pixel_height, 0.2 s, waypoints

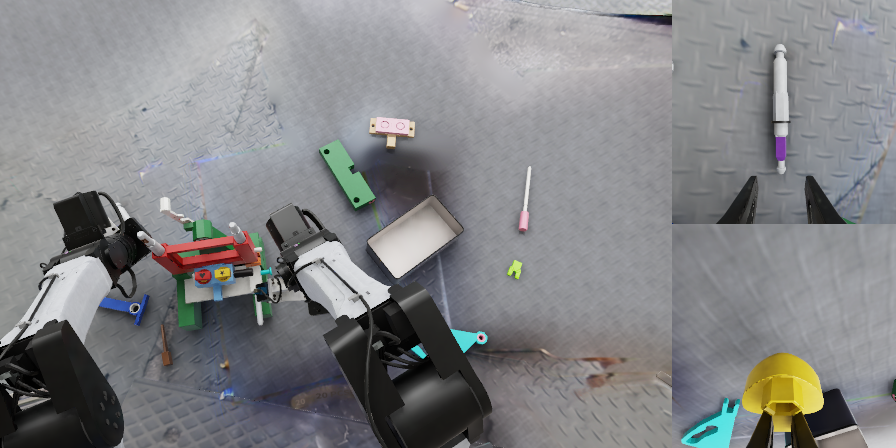R -6 803 189, 14 98 11, -14 -9 99, 14. L -378 815 276, -17 88 44, 77 -16 61, 36. Camera 875, 0 93 36, 100 0 0

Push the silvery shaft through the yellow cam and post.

R314283099517517525486 L134243060500500500501
